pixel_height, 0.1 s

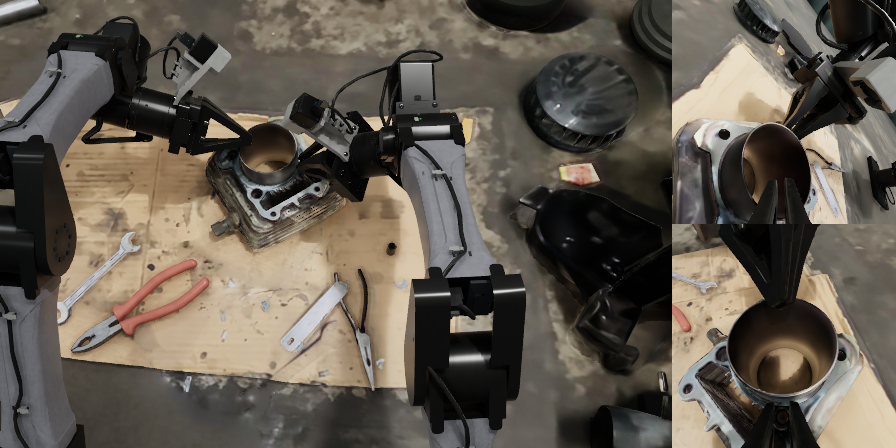R -40 774 437, -79 58 21, 27 1 96, 12. L -125 743 458, 94 33 -10, 16 -68 -71, 7. Camera 868, 0 91 41, 100 0 0

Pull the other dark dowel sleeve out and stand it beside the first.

R297129165520494512488 L240151096497502511502
